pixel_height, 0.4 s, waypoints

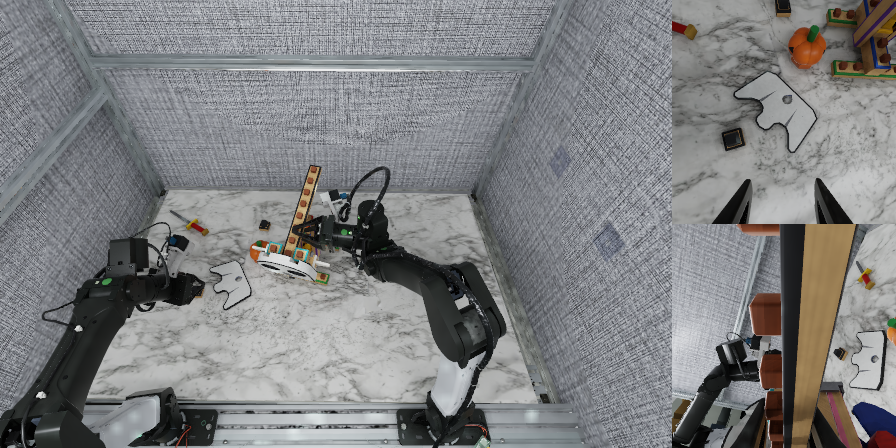R -86 627 499, -99 3 15, 8 94 34, 26. L -342 714 405, 28 79 54, 95 -13 -30, 44. Camera 869, 0 77 64, 100 -1 0

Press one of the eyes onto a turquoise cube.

R301218256474502508474 L178277172488474514501
